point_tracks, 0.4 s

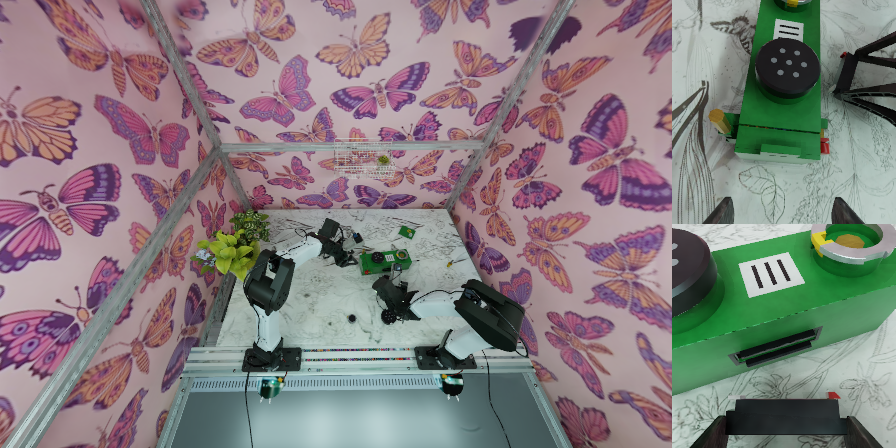R 235 243 903, 15 -23 96, 98 14 -12, 68. L 75 144 896, 73 38 57, 21 67 -72, 55. Camera 889, 0 -65 -76
0: (393.9, 296.1, 0.788)
1: (380.2, 278.7, 0.908)
2: (401.0, 282.2, 0.898)
10: (332.8, 248.8, 0.828)
11: (356.0, 264.6, 0.870)
12: (351.2, 250.9, 0.923)

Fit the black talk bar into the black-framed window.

0: (394.1, 293.9, 0.796)
1: (386.2, 277.0, 0.913)
2: (397.4, 279.1, 0.907)
10: (334.3, 248.0, 0.819)
11: (356.1, 264.5, 0.867)
12: (352.5, 249.2, 0.915)
